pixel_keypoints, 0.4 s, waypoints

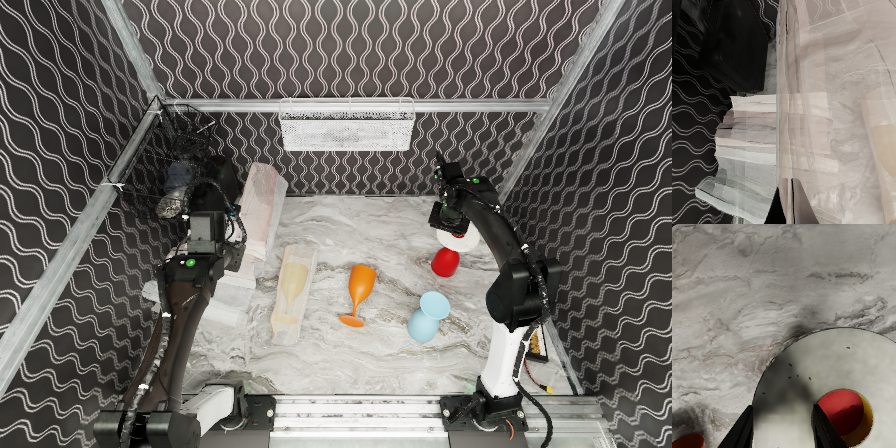R 320 10 922, 16 34 93, 91 31 -27, 42. L -275 56 784, -16 -11 98, 94 29 19, 2. Camera 908, 0 -63 -78

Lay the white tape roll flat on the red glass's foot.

R617484491606503487613506500 L374531559387515548381513549
